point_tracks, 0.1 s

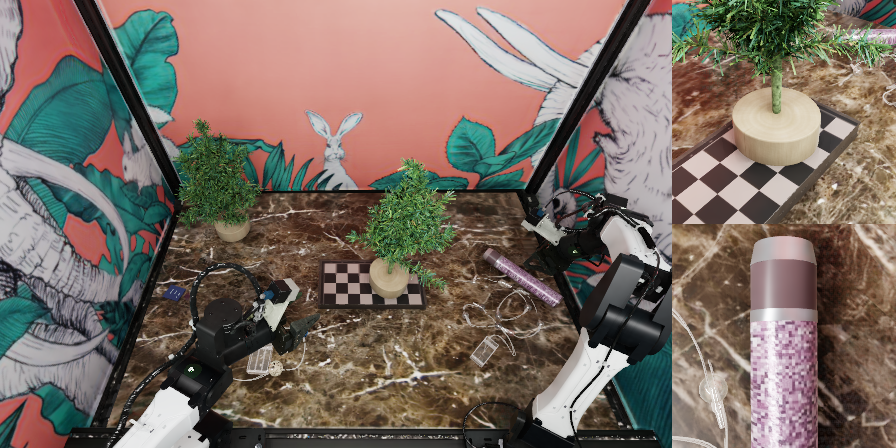R 502 82 925, -31 28 91, 74 -53 41, 62. L -60 165 730, 76 -30 57, 62 60 -51, 61. Camera 880, 0 -64 -77
0: (578.3, 245.7, 0.816)
1: (526.6, 266.0, 0.908)
2: (543.4, 247.7, 0.942)
10: (251.9, 335.5, 0.662)
11: (317.8, 321.7, 0.710)
12: (294.3, 292.6, 0.751)

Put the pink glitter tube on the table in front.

0: (569.0, 248.7, 0.838)
1: (519.3, 268.7, 0.928)
2: (535.9, 251.0, 0.963)
10: (251.9, 335.5, 0.662)
11: (317.7, 321.5, 0.710)
12: (294.5, 292.7, 0.751)
